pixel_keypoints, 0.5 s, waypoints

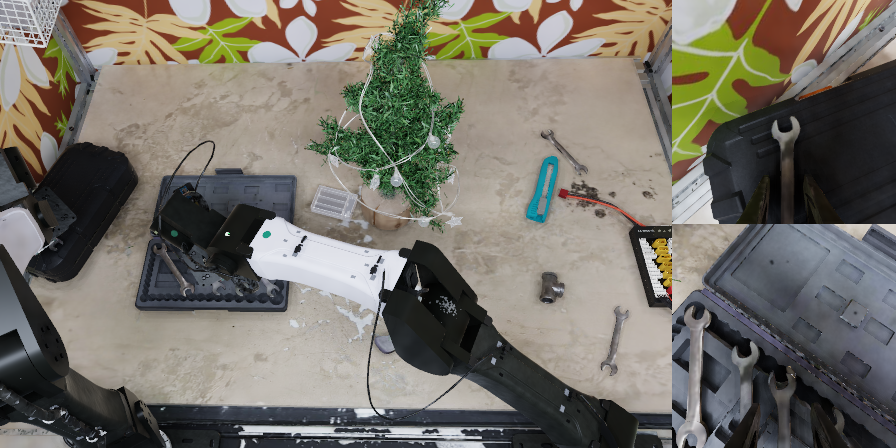R -190 45 920, -26 3 96, 83 -51 24, 36. L -479 2 915, -43 2 90, 69 -64 34, 21. Camera 853, -4 -51 -86

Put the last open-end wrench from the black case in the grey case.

R405535427374534430403508431 L236504434231487431220501438
